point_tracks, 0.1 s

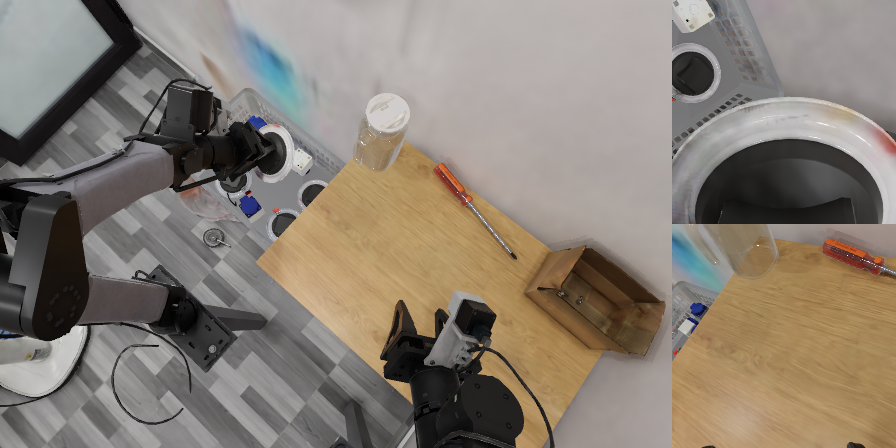R 118 124 516, 2 -63 77, 94 26 19, 58. L -148 -141 738, 52 -15 84, 72 -45 -53, 53. Camera 715, 0 -27 -96
0: (437.9, 400.2, 0.423)
1: (395.5, 307.5, 0.508)
2: (445.9, 319.7, 0.523)
10: (213.4, 152.2, 0.637)
11: (273.2, 142.3, 0.719)
12: (250.5, 162.6, 0.757)

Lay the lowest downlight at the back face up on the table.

0: (423.6, 381.8, 0.436)
1: (378.8, 289.4, 0.504)
2: (429.0, 294.7, 0.525)
10: (209.7, 157.1, 0.595)
11: (272.9, 147.2, 0.672)
12: (264.2, 157.1, 0.694)
